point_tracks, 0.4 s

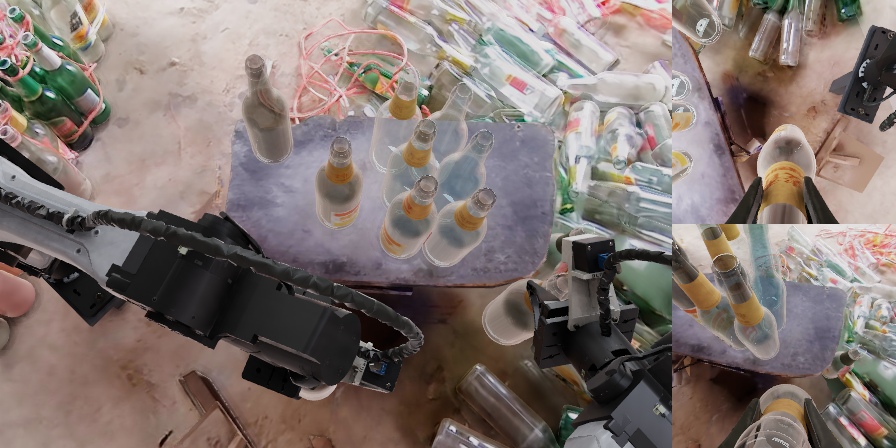R 247 75 637, -14 -50 85, 98 -16 7, 32. L -14 147 598, 38 44 82, -35 88 -31, 30. Camera 1076, 0 -34 -94
0: (606.1, 361.6, 0.534)
1: (526.3, 291.7, 0.635)
2: (569.0, 284.2, 0.639)
10: (270.8, 327.8, 0.500)
11: (314.6, 380.8, 0.590)
12: (330.9, 337.2, 0.606)

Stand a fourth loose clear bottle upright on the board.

0: (612.0, 345.8, 0.536)
1: (541.2, 277.6, 0.638)
2: (570.2, 273.5, 0.640)
10: (267.4, 311.5, 0.507)
11: (311.2, 359.3, 0.601)
12: (322.8, 329.2, 0.612)
